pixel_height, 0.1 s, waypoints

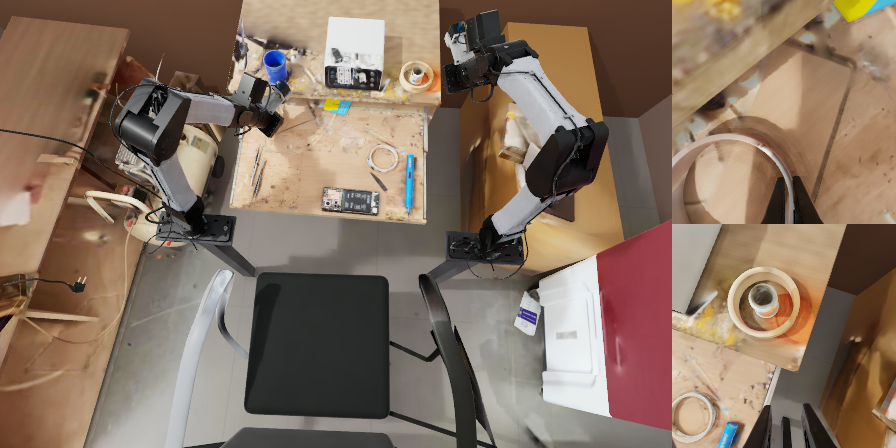R 305 786 639, -14 87 48, 96 0 28, 23. L -162 962 629, 39 82 41, 72 1 -69, 7. Camera 985, 1 95 30, 100 -1 0

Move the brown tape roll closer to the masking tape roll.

R449081199501500500501 L279121026500500500493
